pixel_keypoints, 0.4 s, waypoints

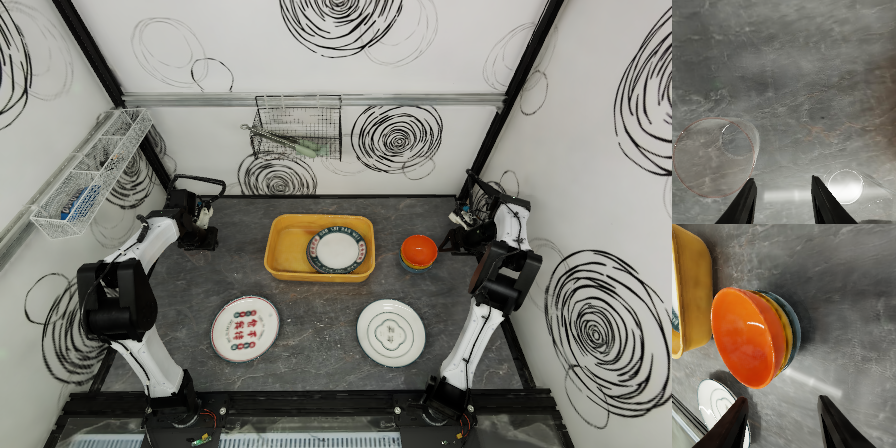R 352 81 945, -52 43 74, 86 22 47, 56. L -398 63 952, 1 29 96, 100 2 -2, 39. Camera 883, 1 -65 -76

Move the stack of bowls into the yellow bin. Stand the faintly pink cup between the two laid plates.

R644509509603528508621535511 L351517500378531502357531498
